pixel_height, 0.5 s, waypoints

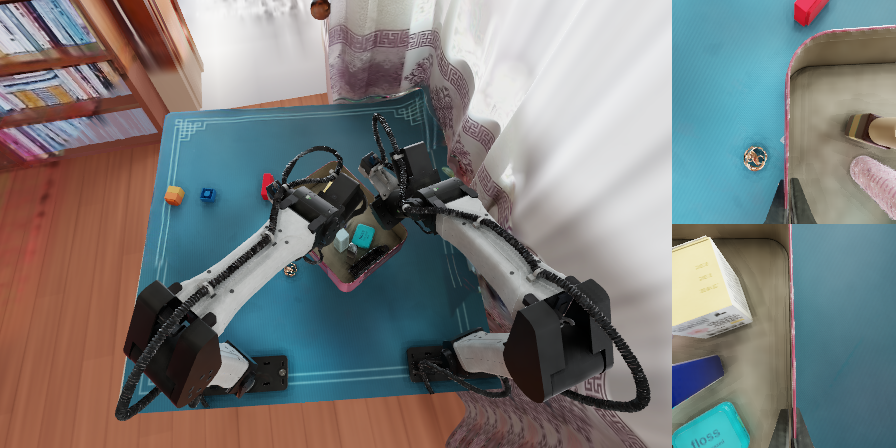R 88 688 338, -35 86 37, 77 4 63, 2. L -87 685 268, -29 90 31, 77 3 63, 2. Camera 816, -1 92 39, 100 1 0

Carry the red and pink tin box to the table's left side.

R296236125502549496498 L210233124501550496498
